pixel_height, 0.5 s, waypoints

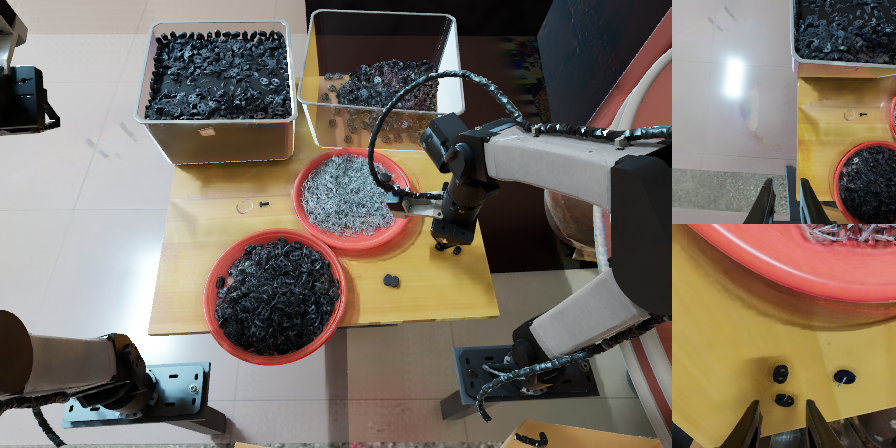R 196 671 362, 0 100 1, 31 -1 95, 32. L -363 400 379, -2 88 48, 100 -2 8, 20. Camera 714, 0 87 50, 100 0 0

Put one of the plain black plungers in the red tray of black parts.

R442248006500520500501 L043121314500500500501
